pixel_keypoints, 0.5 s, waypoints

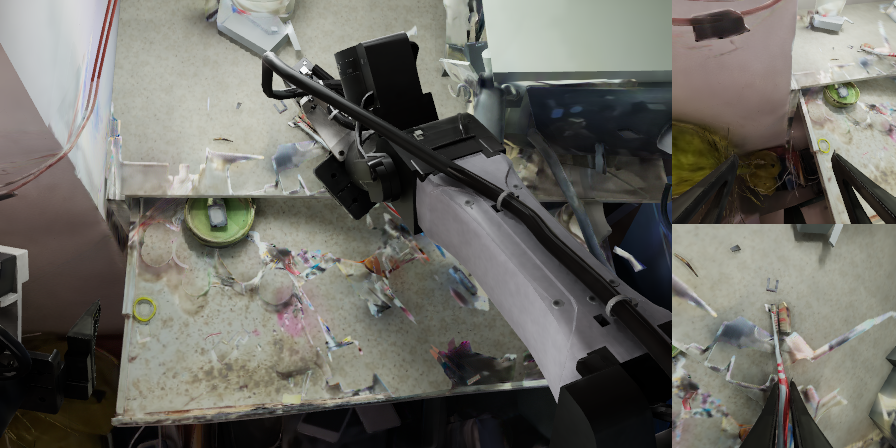R 19 -67 723, -19 -11 98, 73 -68 7, 10. L -268 75 615, 7 -55 83, 98 17 3, 91. Camera 718, 9 -34 -93

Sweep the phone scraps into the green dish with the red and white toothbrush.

R519469475487466480502447479 L142777500269639501146608500
